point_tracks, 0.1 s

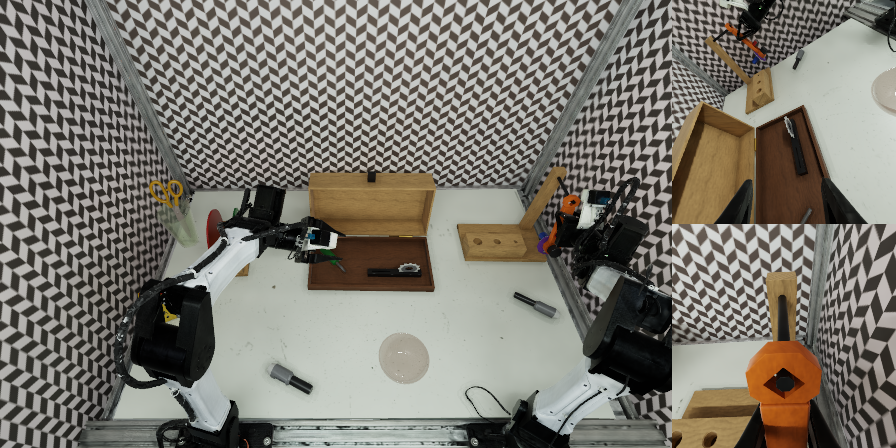R 570 -21 888, 5 -58 82, 100 3 -4, 26. L 5 51 813, 93 19 32, -15 98 -16, 50. Camera 879, -2 -63 -77
0: (591.2, 245.7, 0.791)
1: (556.1, 215.3, 0.889)
2: (574.9, 215.7, 0.887)
10: (286.9, 237.1, 0.775)
11: (336.0, 261.7, 0.807)
12: (340.5, 231.5, 0.818)

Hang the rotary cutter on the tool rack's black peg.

0: (591.6, 245.6, 0.790)
1: (561.9, 214.9, 0.888)
2: (570.1, 215.1, 0.887)
10: (286.9, 237.2, 0.775)
11: (336.0, 261.9, 0.807)
12: (340.5, 231.4, 0.818)
